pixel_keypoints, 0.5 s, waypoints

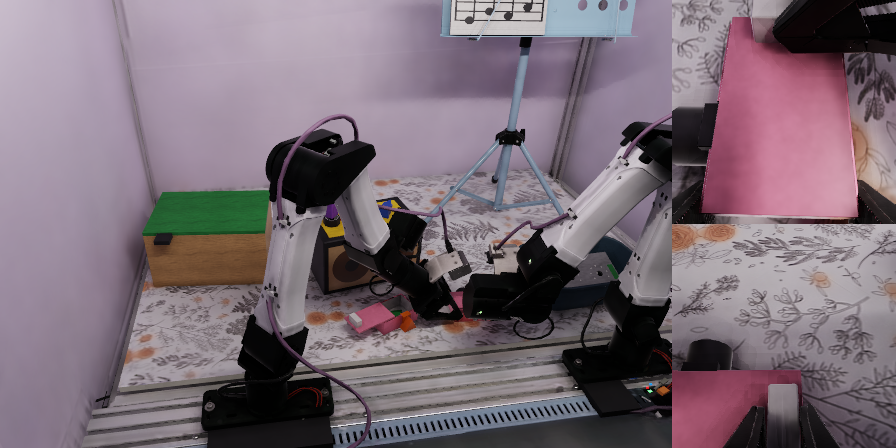R 300 138 1010, -4 5 100, 100 -6 5, 12. L 226 158 1027, 77 50 40, 11 51 -85, 52. Camera 688, 1 -85 -52

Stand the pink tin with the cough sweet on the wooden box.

R679616497642608497669605498 L571578500621638501611605496
